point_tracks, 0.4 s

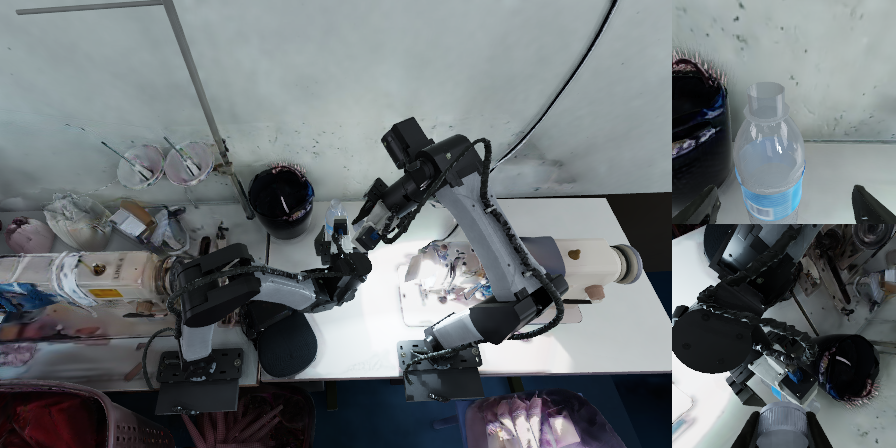R 53 4 714, -57 45 69, -71 -69 -13, 29. L 14 14 914, 0 -75 66, 100 -3 -3, 86. Camera 924, 0 -54 -84
0: (404.7, 195.1, 0.632)
1: (371.0, 234.3, 0.717)
2: (353.7, 217.2, 0.711)
10: (342.0, 269.0, 0.835)
11: (362.2, 229.1, 0.912)
12: (320.7, 230.2, 0.915)

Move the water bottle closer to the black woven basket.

0: (404.6, 195.1, 0.632)
1: (368.9, 232.4, 0.716)
2: (355.6, 219.2, 0.711)
10: (337.6, 270.7, 0.870)
11: (357.1, 230.5, 0.943)
12: (316.8, 231.0, 0.943)
